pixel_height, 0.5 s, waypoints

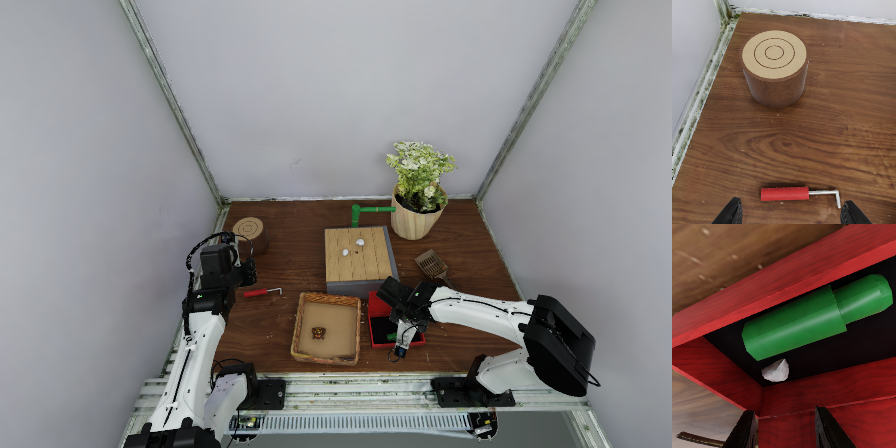R 215 819 315, 14 96 26, -92 3 38, 40. L -281 671 414, -9 64 76, 99 0 12, 60. Camera 873, -1 76 65, 100 1 0

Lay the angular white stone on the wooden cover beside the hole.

R408322019501499498501 L241265203500500500501
